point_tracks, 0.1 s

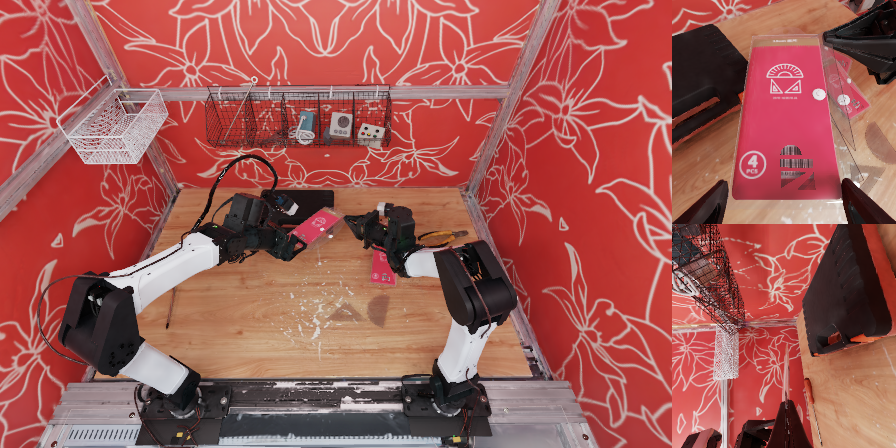R 36 -14 916, -74 -39 55, 11 74 67, 1. L -117 43 859, 57 7 82, 74 38 -55, 80. Camera 848, 0 -67 -74
0: (382.9, 236.0, 0.850)
1: (348.2, 216.3, 0.909)
2: (348.8, 221.7, 0.923)
10: (258.1, 238.6, 0.761)
11: (305.2, 247.7, 0.832)
12: (280.4, 232.5, 0.887)

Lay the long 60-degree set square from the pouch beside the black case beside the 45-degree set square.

0: (386.7, 239.8, 0.840)
1: (351.4, 219.9, 0.899)
2: (351.9, 225.2, 0.913)
10: (258.1, 238.8, 0.760)
11: (300.0, 244.6, 0.842)
12: (285.4, 235.6, 0.875)
